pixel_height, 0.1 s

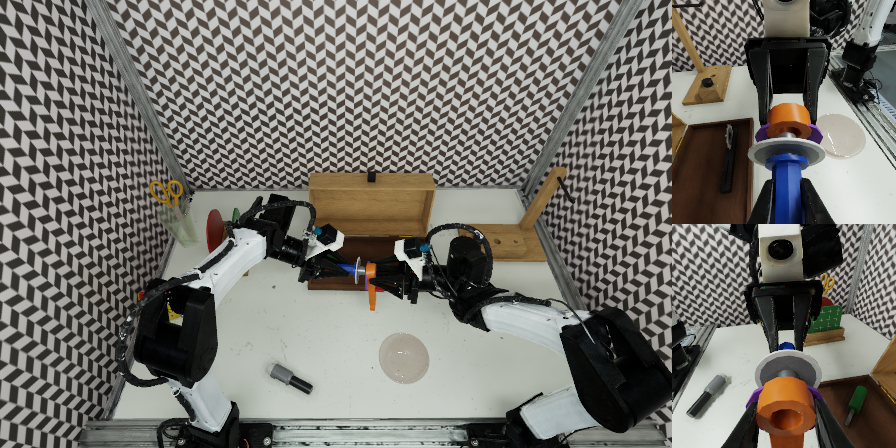R 77 666 406, -98 10 17, 18 0 98, 38. L 6 670 421, 92 37 -14, -16 2 -99, 21. Camera 879, -1 77 63, 100 2 0

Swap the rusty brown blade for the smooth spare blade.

R376272215501500500462 L344268212501500500479
